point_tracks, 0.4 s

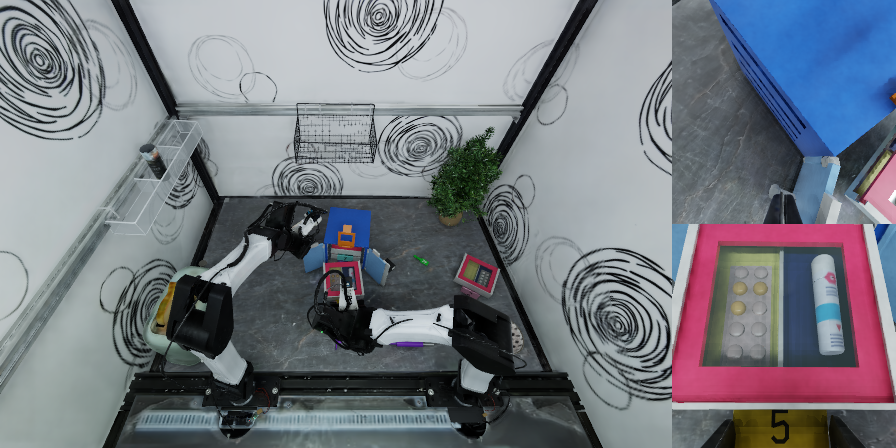R 28 248 851, -7 -13 99, 100 -4 6, 56. L -86 60 907, 40 16 90, 75 51 -42, 0. Camera 888, 1 -64 -77
0: (349.5, 322.7, 0.733)
1: (332.8, 304.5, 0.849)
2: (357.2, 303.1, 0.854)
10: (289.9, 237.9, 0.799)
11: (312.1, 243.7, 0.903)
12: (307.8, 240.4, 0.911)

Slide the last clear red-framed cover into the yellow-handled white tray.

0: (350.4, 321.9, 0.733)
1: (336.8, 302.0, 0.850)
2: (356.4, 301.1, 0.853)
10: (289.8, 238.0, 0.798)
11: (312.1, 244.0, 0.902)
12: (307.8, 240.7, 0.910)
